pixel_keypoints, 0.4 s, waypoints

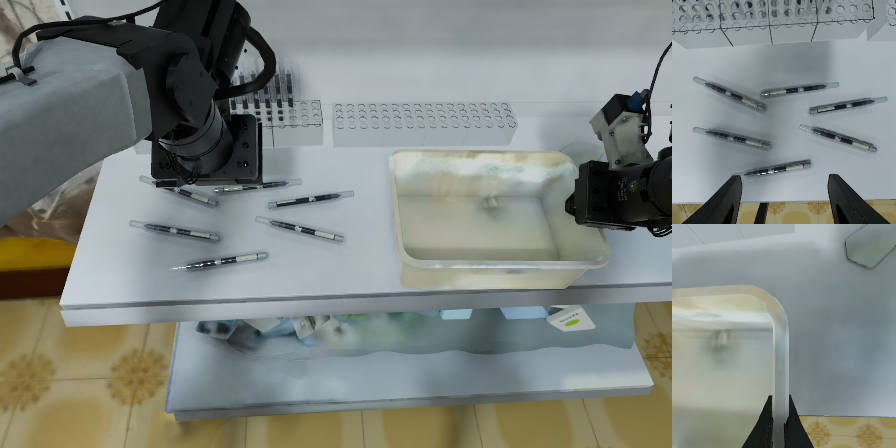R 300 -23 591, -15 9 98, 98 10 14, 7. L -134 -64 552, -5 15 99, 100 -2 6, 62. Camera 561, 2 -59 -81

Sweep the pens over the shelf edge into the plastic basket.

R732609377654601401670602401 L361368500419418500352420500
